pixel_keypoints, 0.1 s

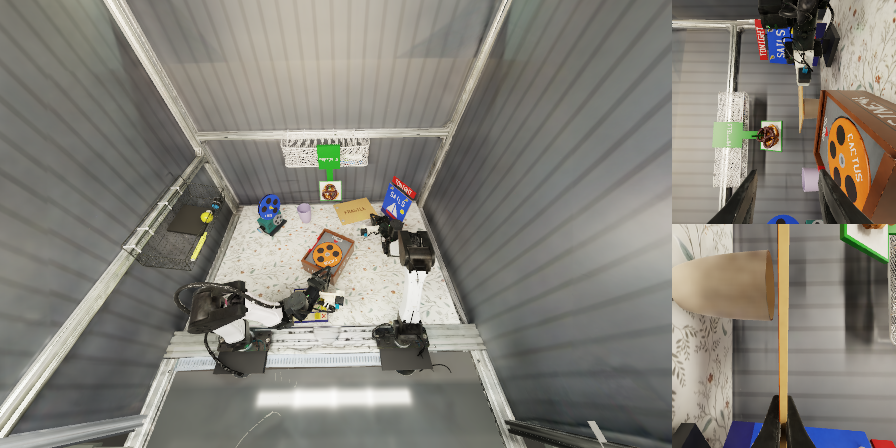R 189 -43 1030, -45 -65 61, -3 -68 -74, 4. L -31 189 781, 53 -66 53, 2 63 77, 44. Camera 901, -2 -63 -78

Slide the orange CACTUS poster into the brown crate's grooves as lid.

R555512458539486450540484459 L473610502491577508490564496
